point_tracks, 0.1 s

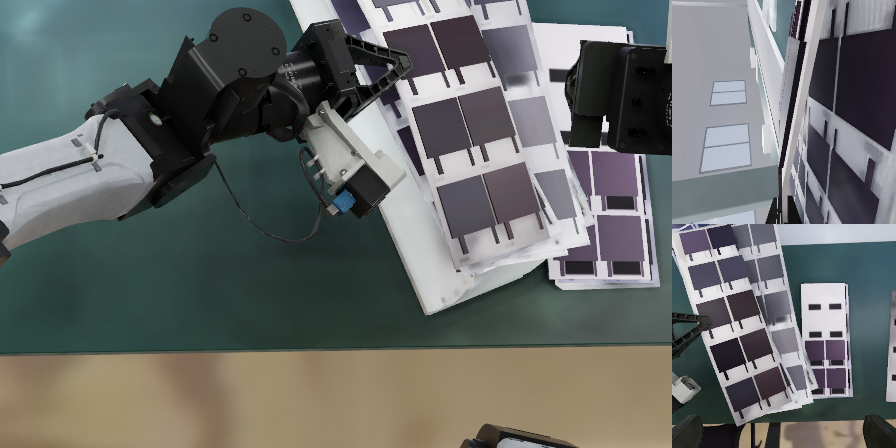R 210 -94 808, -16 -23 96, 98 3 18, 92. L 51 -133 976, 86 -25 44, -36 32 88, 3. Camera 1021, 17 -25 -95
0: (722.5, 112.3, 0.693)
1: (562.3, 84.5, 0.798)
2: (714.0, 93.1, 0.818)
10: (269.8, 93.6, 0.924)
11: (391.7, 71.2, 0.986)
12: (402.6, 59.4, 0.966)

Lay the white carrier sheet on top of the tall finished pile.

0: (722.5, 112.3, 0.693)
1: (562.3, 84.3, 0.798)
2: (714.0, 92.9, 0.818)
10: (268.6, 97.2, 0.931)
11: (390.2, 74.1, 0.993)
12: (399.7, 63.9, 0.975)
